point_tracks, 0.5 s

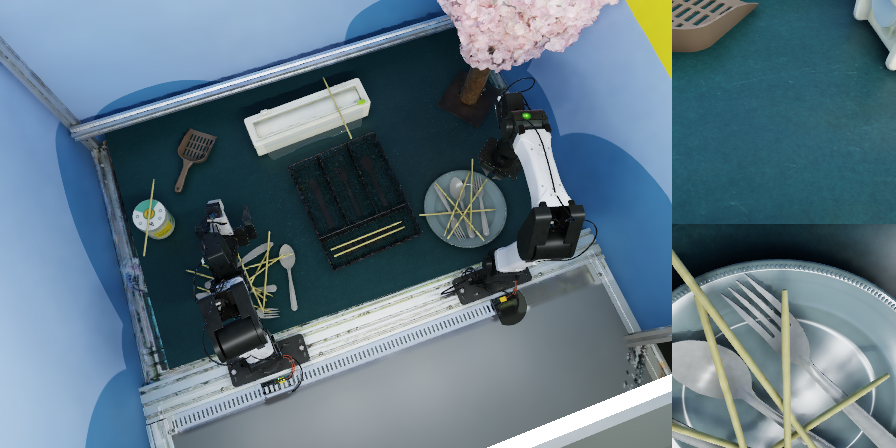R 390 -128 1315, -1 31 95, 82 55 -17, 15. L -282 -25 1363, -11 -75 65, 98 -18 -4, 93. Camera 1364, 0 -30 -95
0: (507.4, 151.6, 1.201)
1: (485.9, 169.0, 1.318)
2: (498.3, 176.5, 1.312)
10: (226.0, 250.6, 1.285)
11: (248.5, 210.2, 1.360)
12: (205.9, 218.2, 1.365)

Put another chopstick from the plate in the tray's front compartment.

0: (496.8, 166.8, 1.284)
1: (477.6, 182.1, 1.401)
2: (489.1, 189.1, 1.395)
10: (226.0, 250.6, 1.285)
11: (248.5, 210.2, 1.360)
12: (205.9, 218.1, 1.365)
